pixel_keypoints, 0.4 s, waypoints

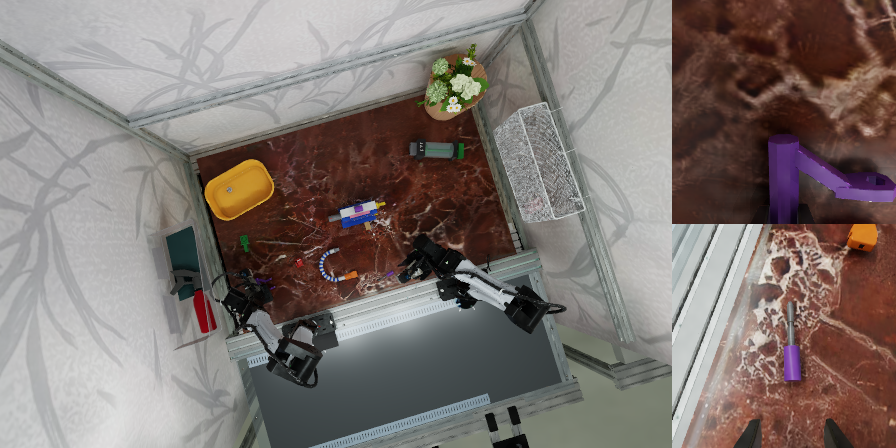R 250 169 1313, -57 33 75, -51 -86 -1, 34. L -290 248 1351, -8 -20 98, 91 -41 -1, 13. Camera 1378, 0 -5 -100

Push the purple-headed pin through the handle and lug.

R579559532560583529552561529 L420616500428595500422598500
